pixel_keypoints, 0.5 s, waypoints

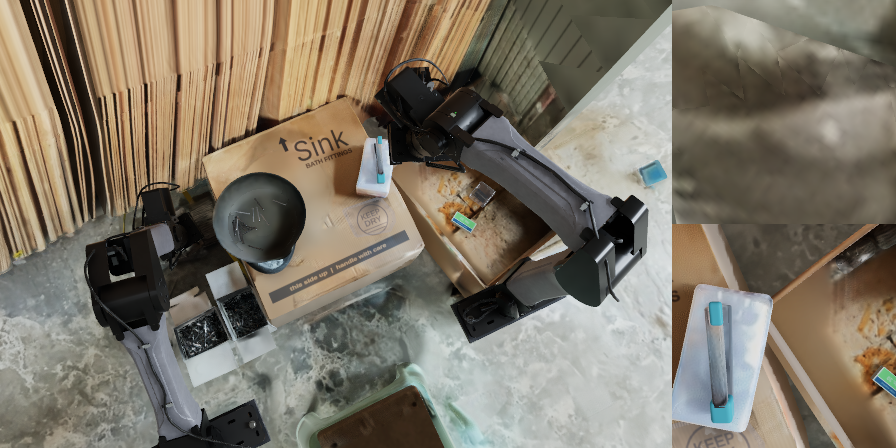R 136 -139 929, -2 -8 100, 100 -7 2, 60. L -361 28 1258, -10 0 100, 83 -55 9, 54. Camera 1243, 0 -25 -97

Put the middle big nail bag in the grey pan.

R591373500553383500602379500 L323509399343503408330515411
